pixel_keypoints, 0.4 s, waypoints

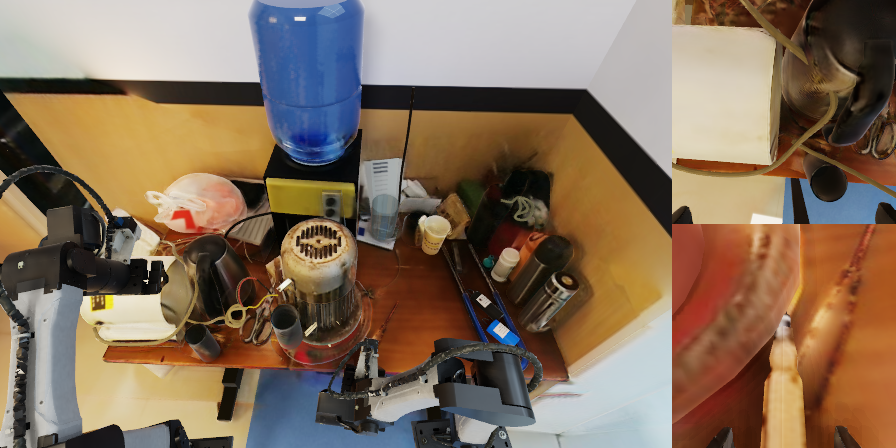R 68 356 840, 5 -17 98, 99 15 -2, 51. L -401 115 683, -2 23 97, 100 -3 3, 93. Camera 879, -1 -67 -74

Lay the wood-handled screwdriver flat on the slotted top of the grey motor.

R529758501524709501532711502 L268577500
